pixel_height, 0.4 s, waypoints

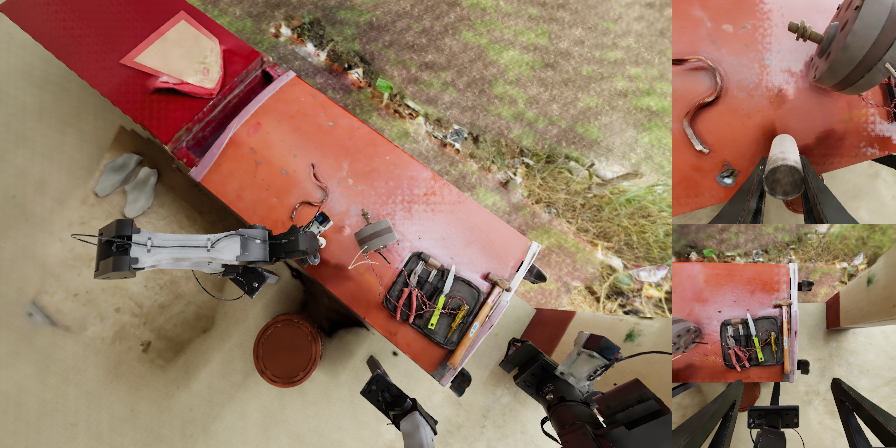R 379 582 -118, 30 88 36, 78 -1 -62, 92. L -56 811 150, 47 84 27, 65 -12 -75, 32. Camera 894, 0 97 24, 100 0 0

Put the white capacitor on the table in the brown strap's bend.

R500330283500514507500 L310195118505499514468
